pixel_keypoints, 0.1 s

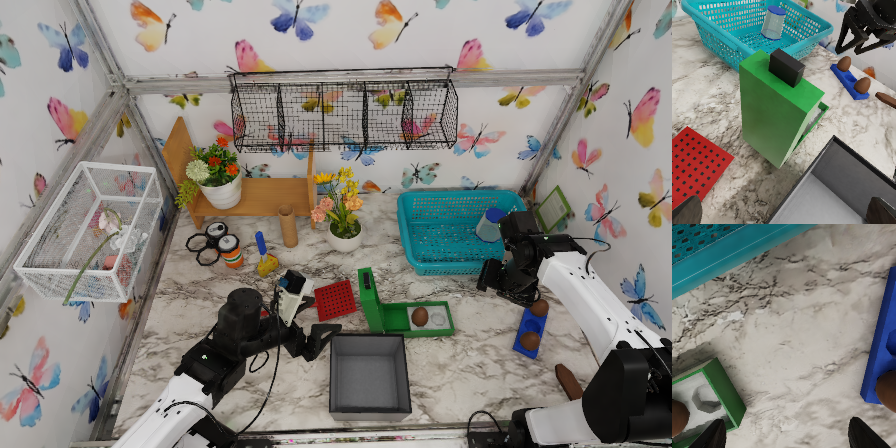R 365 153 847, 6 44 89, 91 34 -24, 65. L -29 181 744, 80 -13 58, 58 40 -71, 91. Camera 886, -1 -65 -76

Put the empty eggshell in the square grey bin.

R698567509657587505697615496 L431663496503663492470611498
